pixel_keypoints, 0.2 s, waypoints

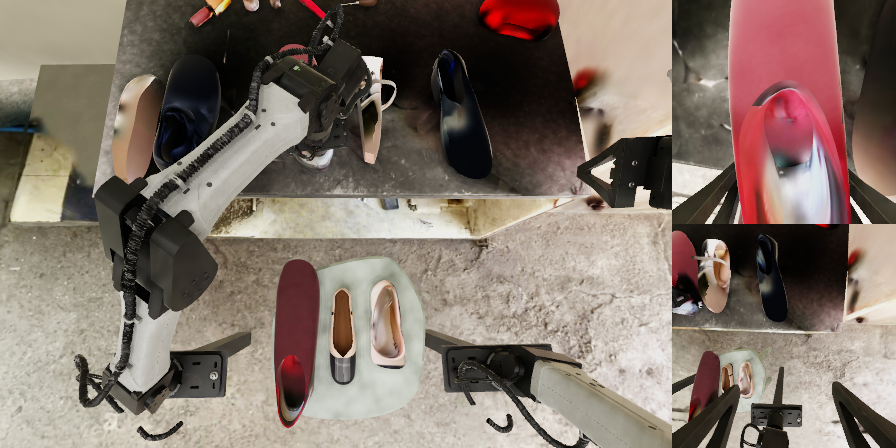R 342 -64 361, -5 -20 98, 100 -5 4, 93. L -46 -169 616, -8 -7 99, 98 -18 7, 79. Camera 638, 1 -23 -97

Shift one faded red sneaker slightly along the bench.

R897424500 L475330409495350424457362430
